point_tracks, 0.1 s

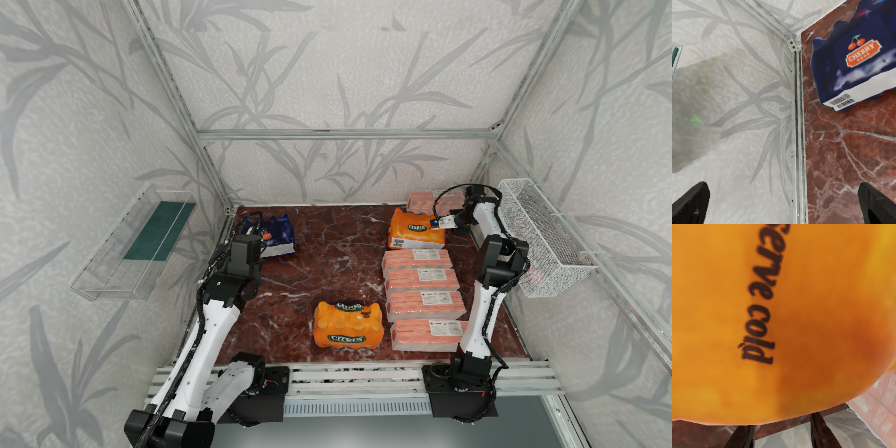R 474 19 1038, -4 33 94, -7 -94 32, 34. L -299 94 737, -50 -20 84, 73 42 53, 92. Camera 901, -1 -64 -77
0: (464.9, 218.4, 0.924)
1: (451.2, 234.6, 1.029)
2: (448.4, 222.4, 1.046)
10: (242.3, 270.3, 0.636)
11: (252.3, 262.1, 0.767)
12: (216.2, 248.7, 0.707)

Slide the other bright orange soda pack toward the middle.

0: (464.9, 219.4, 0.929)
1: (451.7, 235.6, 1.033)
2: (448.8, 223.5, 1.051)
10: (242.4, 270.3, 0.636)
11: (252.5, 262.2, 0.767)
12: (216.3, 248.7, 0.707)
